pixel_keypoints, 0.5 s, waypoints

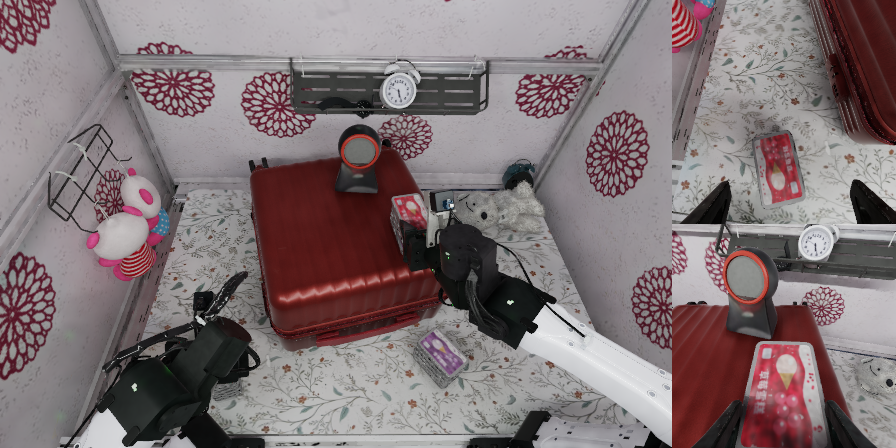R 155 -2 715, -22 -56 80, 97 -18 15, 60. L -219 220 695, -13 -3 99, 99 -3 13, 84. Camera 879, 1 -64 -77

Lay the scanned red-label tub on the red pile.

R615542463561492468595472463 L376642438436609430383556444
